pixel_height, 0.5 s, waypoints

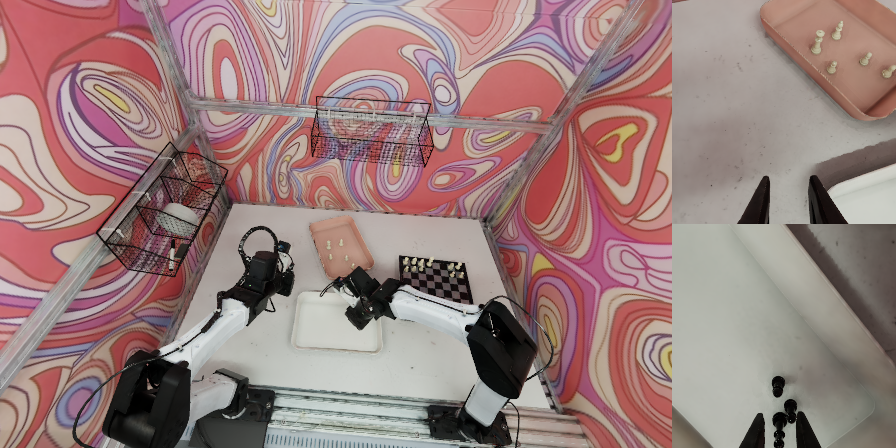R 80 819 338, -24 95 21, 69 1 73, 19. L -133 748 440, 24 66 71, 95 0 -32, 22. Camera 882, 2 76 65, 100 -3 0

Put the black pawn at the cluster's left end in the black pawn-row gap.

R353318027500500500499 L287273134500500500501
